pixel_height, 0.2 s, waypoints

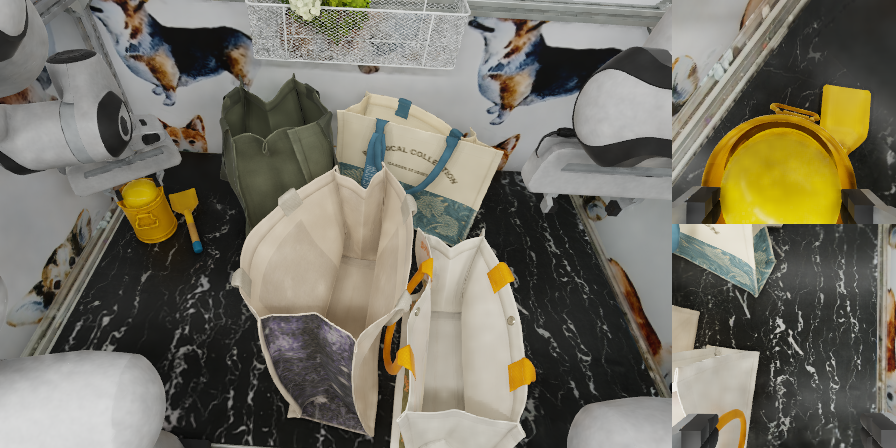R 361 401 378, 0 100 -1, 100 0 -5, 78. L -392 588 579, 0 100 0, 84 0 54, 67. Camera 717, 2 77 64, 100 -3 0

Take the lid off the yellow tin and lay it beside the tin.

L137188133500500500495
